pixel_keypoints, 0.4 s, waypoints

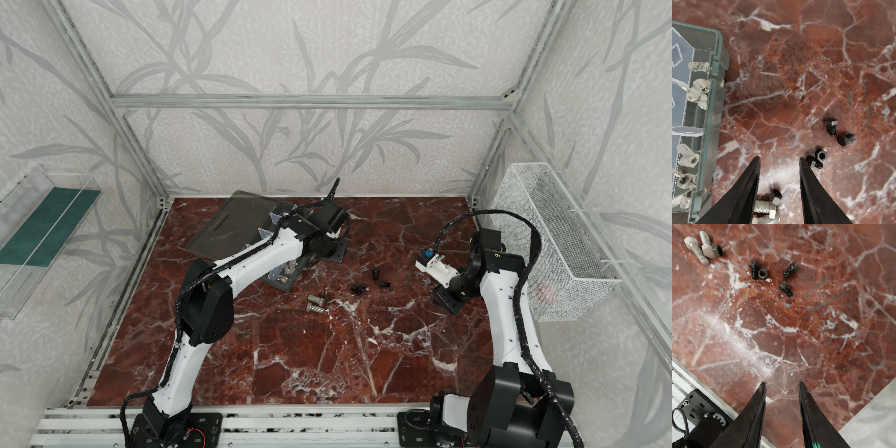R 248 178 805, -26 39 88, 72 -53 45, 31. L 0 84 948, 29 24 93, 93 15 -33, 37. Camera 888, 0 -64 -77

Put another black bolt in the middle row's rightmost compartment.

R631592500595617502605599498 L510557439535563444512558450
